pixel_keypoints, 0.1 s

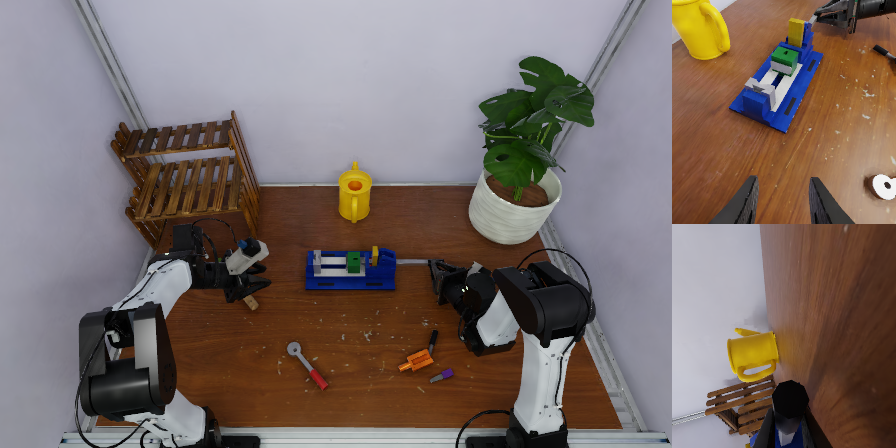R 257 108 982, -32 -55 77, 3 80 59, 19. L -168 121 871, 77 10 63, 39 71 -59, 37. Camera 882, -1 -63 -78

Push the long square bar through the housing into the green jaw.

R620609500594554502592568497 L378577500431591503425565498
